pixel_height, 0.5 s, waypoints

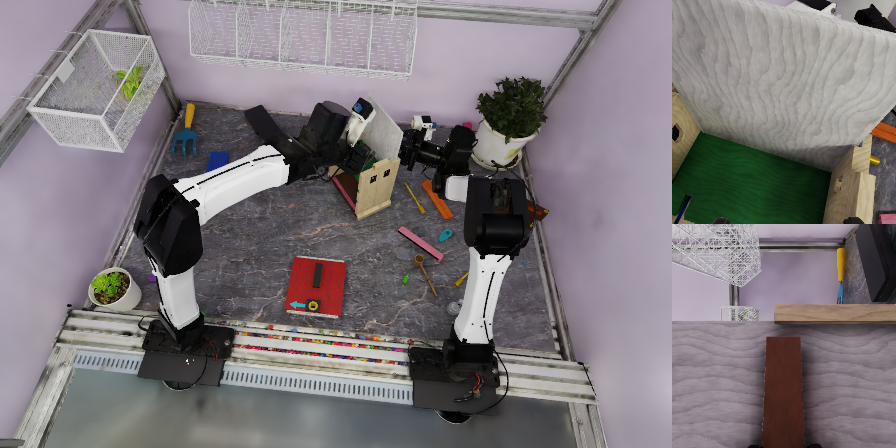R 147 700 655, -92 -1 39, -1 100 0, 18. L 76 650 578, 60 56 57, 71 -5 -70, 47. Camera 888, 2 87 50, 100 -2 0

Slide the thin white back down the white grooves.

R385143176500500499482 L362149238500500500501
